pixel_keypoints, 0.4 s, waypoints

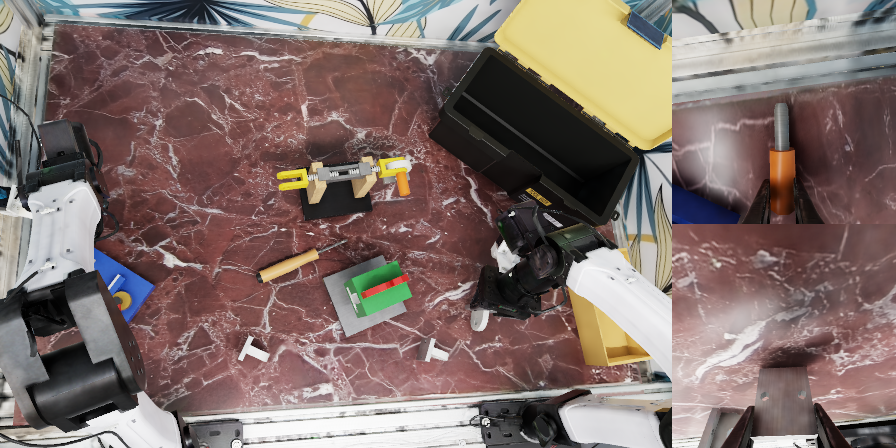R 269 149 863, -24 48 84, 95 29 11, 40. L -434 -5 798, -52 19 83, 7 -96 26, 16. Camera 857, 17 -24 -96

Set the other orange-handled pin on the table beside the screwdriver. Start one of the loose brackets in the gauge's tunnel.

R696591470650627477661632472 L253463454248479458245498463
